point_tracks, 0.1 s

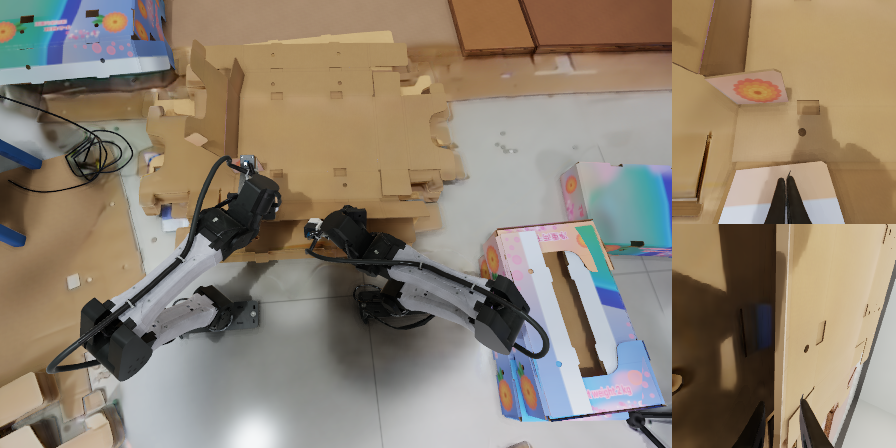R 30 -28 968, -12 -50 86, -3 -86 -51, 23. L -192 -75 911, -6 -44 90, 100 -3 6, 0. Camera 1017, 3 -36 -93
0: (355.6, 238.0, 0.865)
1: (347.9, 220.1, 0.978)
2: (347.7, 205.5, 0.957)
10: (249.1, 213.4, 0.804)
11: (260.3, 192.5, 0.912)
12: (251.9, 192.8, 0.910)

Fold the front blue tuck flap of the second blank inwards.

0: (358.1, 246.0, 0.836)
1: (349.4, 225.8, 0.949)
2: (349.8, 210.9, 0.927)
10: (253.2, 219.0, 0.795)
11: (266.4, 196.8, 0.903)
12: (252.1, 197.3, 0.901)
